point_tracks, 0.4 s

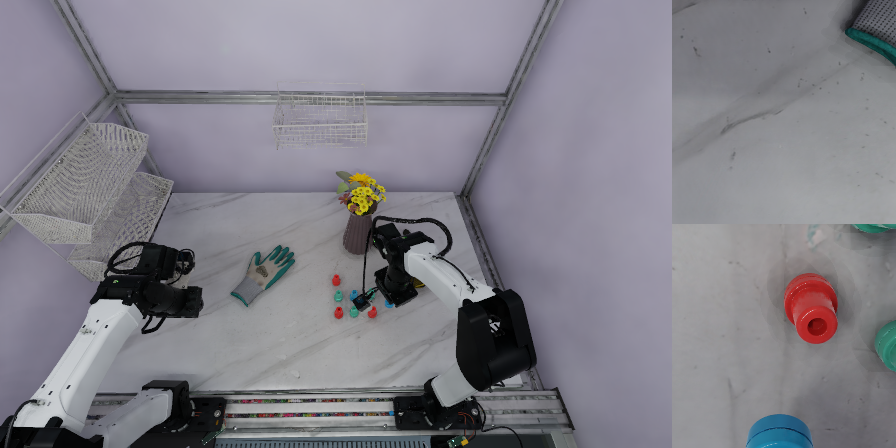R 147 199 837, 0 62 78, -47 -69 54, 17. L -360 201 771, -1 35 94, 100 1 1, 49. Camera 866, 1 -64 -77
0: (398.0, 276.5, 0.743)
1: (394.7, 303.9, 0.827)
2: (387.0, 292.7, 0.847)
10: (165.9, 299.3, 0.658)
11: (204.3, 305.2, 0.771)
12: (176.2, 305.1, 0.771)

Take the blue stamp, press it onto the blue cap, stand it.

0: (400.1, 278.5, 0.752)
1: (394.8, 303.9, 0.839)
2: (390.3, 298.0, 0.850)
10: (165.9, 299.4, 0.658)
11: (204.5, 305.2, 0.771)
12: (176.0, 305.1, 0.771)
